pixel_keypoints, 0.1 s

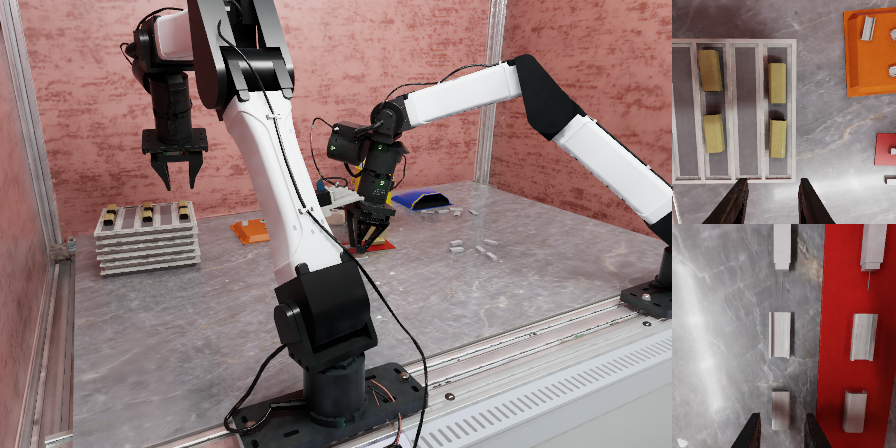R 42 38 909, -24 94 24, -30 -31 90, 31. L -275 -74 847, -11 79 61, 95 -9 29, 37. Camera 360, 0 -95 -32

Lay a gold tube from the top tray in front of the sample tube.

R557420483541519483535504492 L339345500364436501326439499
